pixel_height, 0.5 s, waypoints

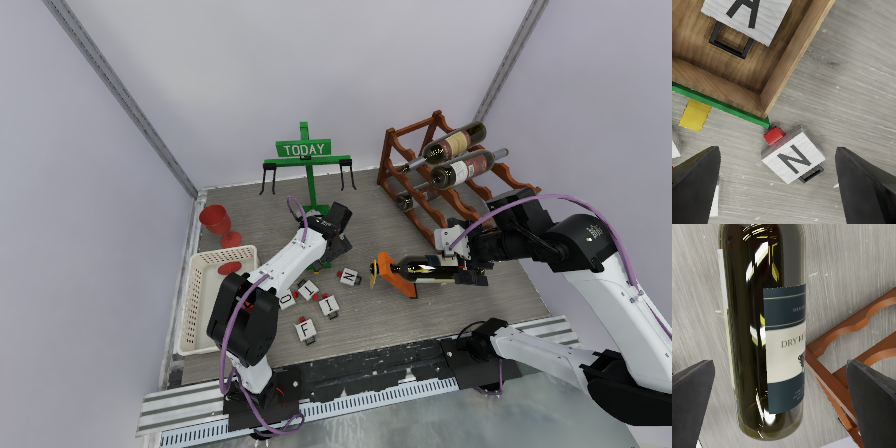R 278 561 263, -51 82 24, 2 -27 96, 87. L -22 737 351, -8 92 38, 83 -15 54, 74. Camera 824, 0 84 54, 100 1 0

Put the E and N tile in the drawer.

R453258263500500500501 L349267098465431481499
